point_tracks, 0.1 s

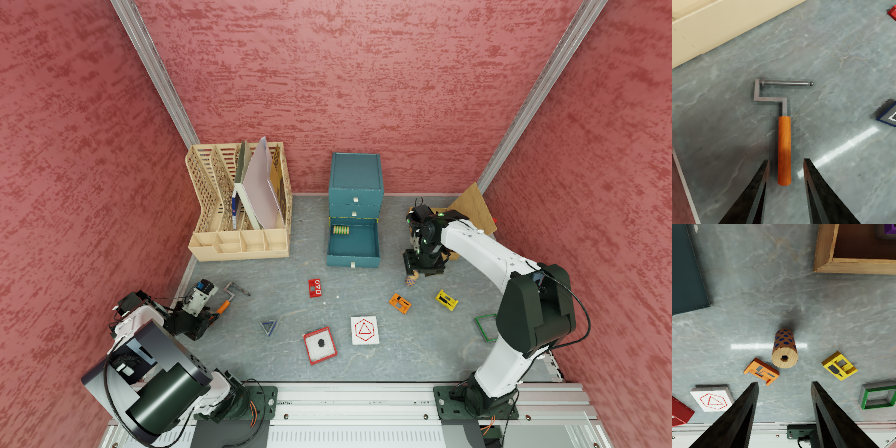R 253 153 782, 0 63 78, 100 0 1, 53. L -372 267 746, 27 14 95, 88 37 -30, 38. Camera 799, 1 -63 -78
0: (428.6, 252.4, 0.689)
1: (405.7, 273.3, 0.782)
2: (429.2, 273.2, 0.782)
10: (175.4, 323.7, 0.632)
11: (217.9, 318.6, 0.738)
12: (203.8, 309.3, 0.755)

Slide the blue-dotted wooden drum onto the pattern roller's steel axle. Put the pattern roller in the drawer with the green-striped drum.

0: (428.6, 252.4, 0.689)
1: (405.6, 273.3, 0.782)
2: (429.2, 273.3, 0.782)
10: (175.5, 323.0, 0.634)
11: (218.3, 317.5, 0.739)
12: (204.4, 308.0, 0.757)
